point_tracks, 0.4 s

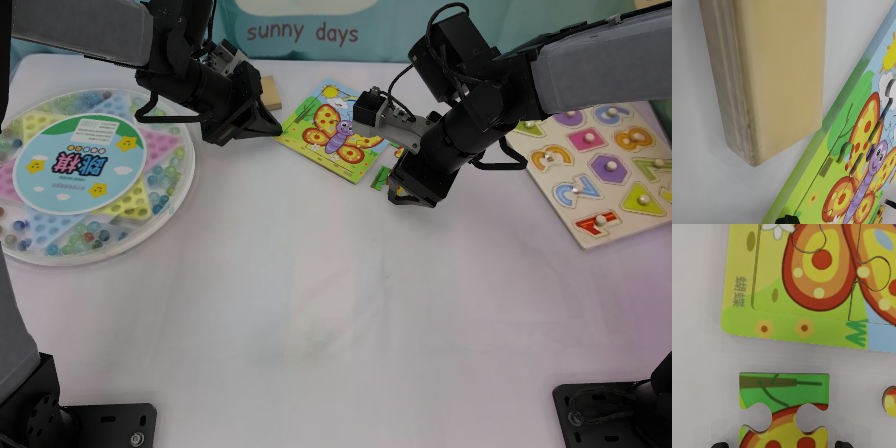R 91 -56 637, -35 31 88, 46 -76 46, 50. L -89 -138 676, 63 23 74, 73 -48 -48, 0. Camera 533, 3 -51 -86
0: (454.5, 140.3, 0.531)
1: (392.8, 201.2, 0.621)
2: (413.5, 164.1, 0.653)
10: (203.0, 90.2, 0.587)
11: (278.5, 123.0, 0.671)
12: (269.1, 131.1, 0.681)

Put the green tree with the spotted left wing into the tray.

0: (454.4, 140.4, 0.531)
1: (393.8, 199.2, 0.623)
2: (412.1, 166.3, 0.651)
10: (202.7, 92.0, 0.588)
11: (276.8, 125.4, 0.674)
12: (267.3, 133.6, 0.683)
